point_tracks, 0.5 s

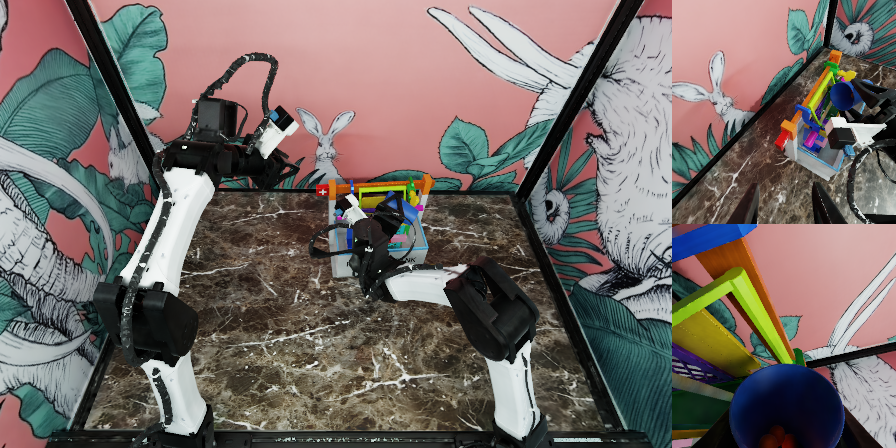R 132 -41 910, 42 -69 59, 28 -53 -80, 60. L -99 -124 786, 63 -7 77, 61 67 -43, 35. Camera 887, 1 -64 -76
0: (373.0, 242.8, 0.839)
1: (384.6, 215.9, 0.943)
2: (397.8, 197.1, 0.878)
10: (240.2, 160.9, 0.693)
11: (295.6, 172.3, 0.774)
12: (280.8, 156.3, 0.798)

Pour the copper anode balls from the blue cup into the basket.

0: (371.9, 242.7, 0.843)
1: (386.2, 215.0, 0.939)
2: (393.8, 198.7, 0.889)
10: (240.3, 161.0, 0.693)
11: (295.7, 172.4, 0.773)
12: (280.8, 156.3, 0.798)
